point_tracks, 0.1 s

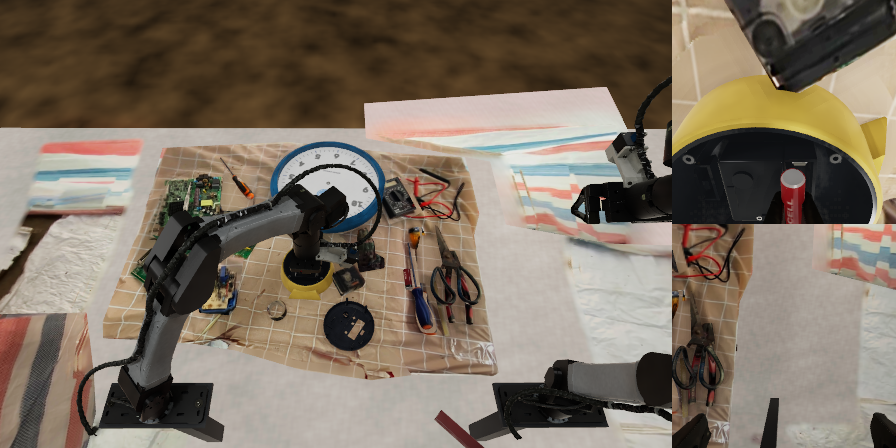R 478 -27 703, 0 10 99, 100 -3 1, 93. L -65 106 931, -2 57 82, -6 82 -57, 11. Camera 876, 1 -56 -83
0: (658.1, 197.5, 0.584)
1: (571.6, 209.9, 0.703)
2: (634.6, 208.0, 0.703)
10: (306.3, 241.5, 0.832)
11: (307.9, 274.4, 0.922)
12: (309.2, 262.9, 0.940)

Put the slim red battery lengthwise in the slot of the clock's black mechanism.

0: (658.1, 197.6, 0.584)
1: (571.6, 210.0, 0.703)
2: (634.6, 208.0, 0.703)
10: (305.4, 243.2, 0.834)
11: (306.9, 274.1, 0.927)
12: (307.7, 266.7, 0.938)
